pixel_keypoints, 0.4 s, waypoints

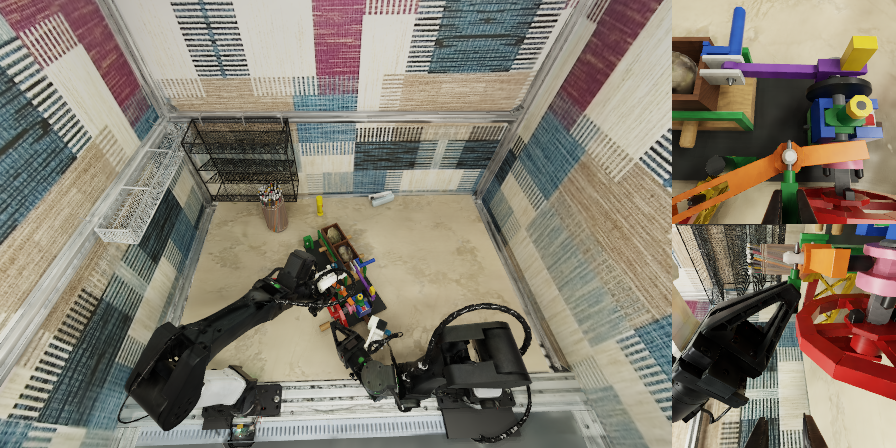R -2 278 757, -58 -57 59, 9 67 74, 22. L -11 198 829, 62 20 76, 46 69 -56, 9. Camera 889, 0 -63 -78

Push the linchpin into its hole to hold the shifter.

R528712500499649496500660504 L469598502499604504496595498
